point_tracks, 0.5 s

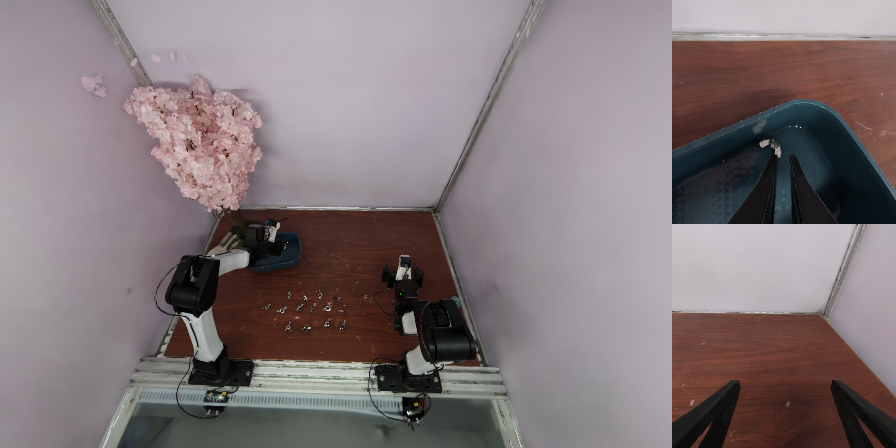R 255 164 921, 16 -60 78, 99 6 -16, 93. L -246 89 1055, 37 -8 93, 93 12 -36, 14. Camera 930, -1 -63 -77
0: (402.9, 291.1, 0.827)
1: (386.5, 264.6, 0.930)
2: (416.0, 267.1, 0.912)
10: (263.8, 248.6, 0.944)
11: (284.4, 244.5, 1.049)
12: (278.1, 243.3, 1.061)

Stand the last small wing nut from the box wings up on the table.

0: (402.8, 291.1, 0.827)
1: (386.4, 264.6, 0.930)
2: (416.0, 267.1, 0.912)
10: (266.7, 250.4, 0.962)
11: (285.7, 246.7, 1.070)
12: (279.3, 245.5, 1.081)
